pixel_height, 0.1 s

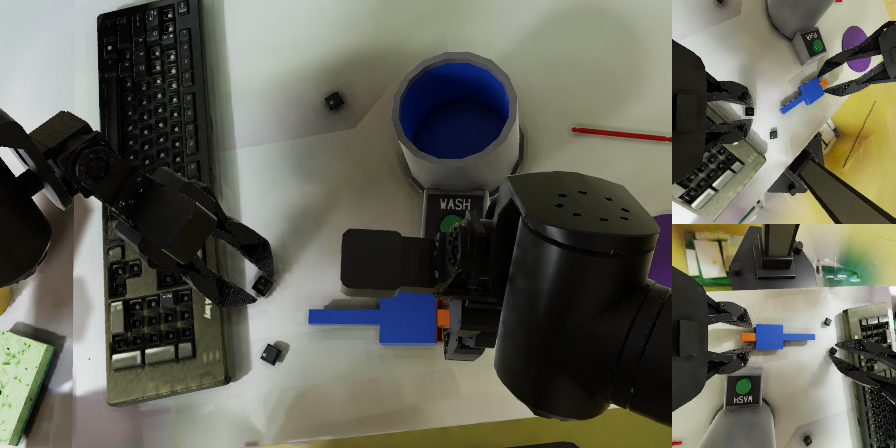R -71 832 162, -30 95 2, 5 0 100, 36. L -274 833 206, 38 88 -28, -59 0 -81, 25. Camera 849, -21 93 30, 98 22 0

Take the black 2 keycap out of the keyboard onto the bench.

R452317017500500500501 L259283016500500499501
